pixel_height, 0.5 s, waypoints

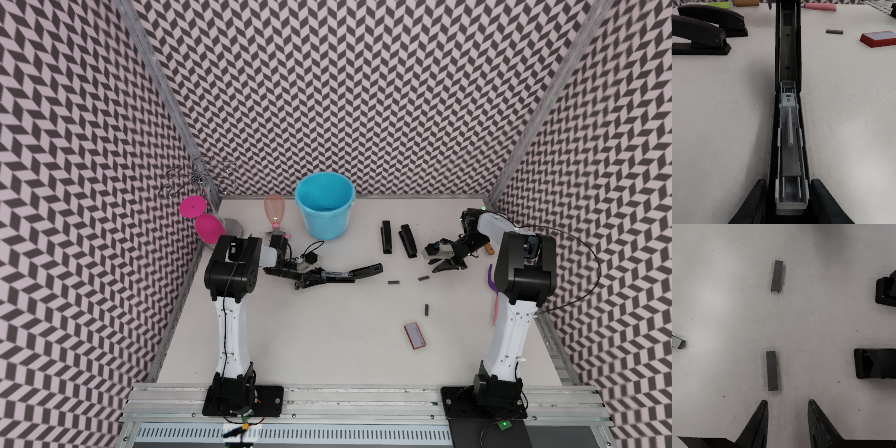R 312 836 501, -58 81 -8, -19 -4 98, 30. L -58 873 485, 92 38 -2, -1 -2 -100, 31. Camera 885, -1 77 64, 100 2 0

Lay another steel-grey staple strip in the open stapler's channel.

R435269047495499500501 L323277012500500500488
